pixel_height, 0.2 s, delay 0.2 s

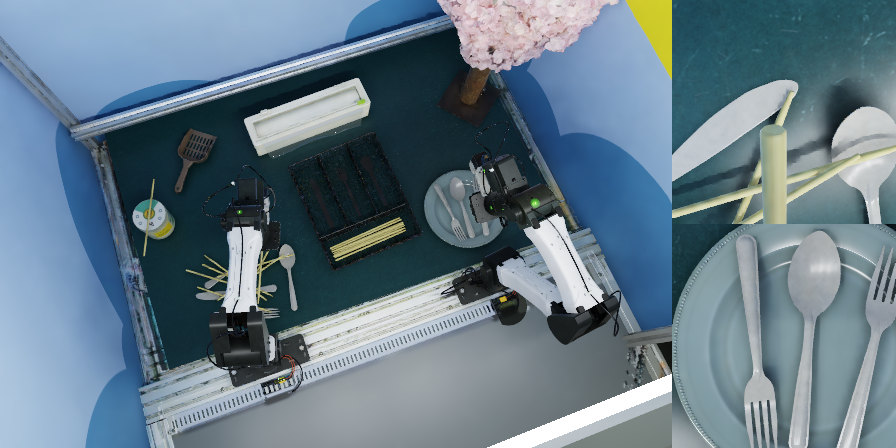R 339 1175 425, -12 92 37, 94 0 33, 22. L -182 1241 347, 0 99 10, 100 0 -4, 4. Camera 1364, 0 95 30, 100 0 0

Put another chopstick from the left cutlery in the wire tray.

R480202189500500500501 L282239121498515502496
